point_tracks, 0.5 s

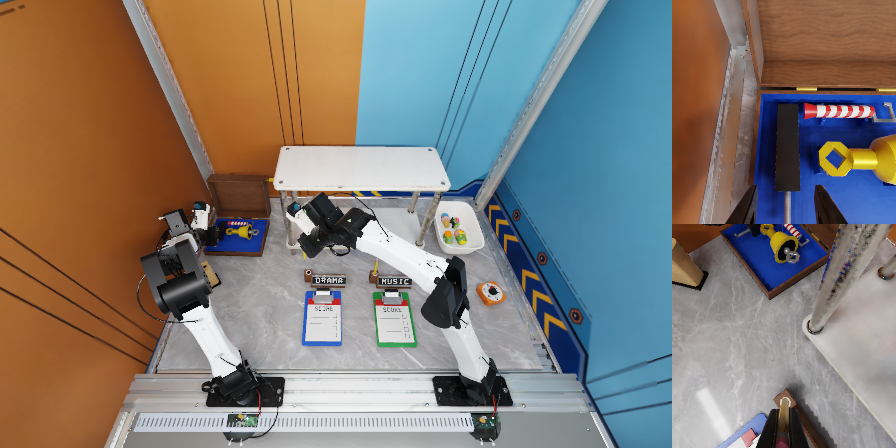R -95 55 820, -54 21 82, 61 -57 55, 8. L -453 28 1010, 1 -16 99, 100 2 -1, 38. Camera 863, 1 -65 -76
0: (324.3, 235.5, 0.722)
1: (300.9, 245.4, 0.813)
2: (307.1, 239.8, 0.828)
10: (195.6, 238.5, 0.892)
11: (220.2, 231.7, 1.010)
12: (204.6, 231.4, 1.010)

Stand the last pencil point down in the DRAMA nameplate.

0: (323.9, 241.9, 0.737)
1: (303.7, 251.3, 0.832)
2: (308.0, 247.1, 0.843)
10: (195.7, 240.0, 0.894)
11: (220.3, 233.2, 1.012)
12: (204.5, 232.8, 1.012)
